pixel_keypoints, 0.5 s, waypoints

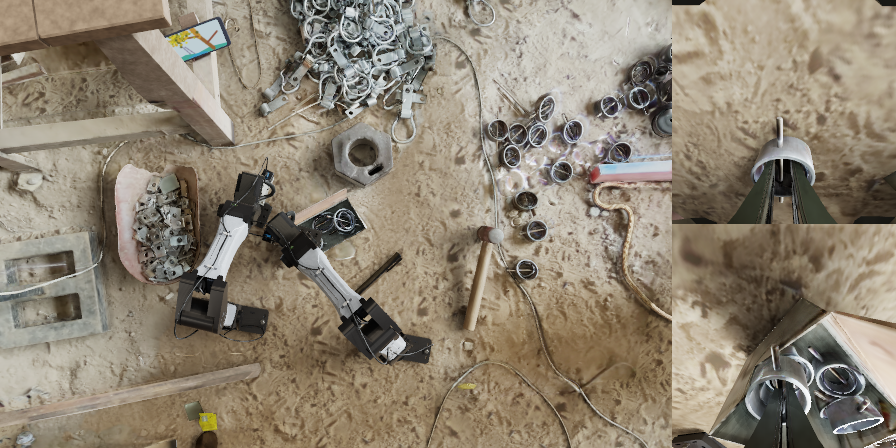R -74 59 1391, 5 -1 100, 27 -96 -2, 5. L -227 -46 1431, -1 -11 99, 90 43 6, 17. Camera 1444, 0 -6 -100

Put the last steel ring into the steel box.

R468535499472536499473527499 L413481500427481500412470500
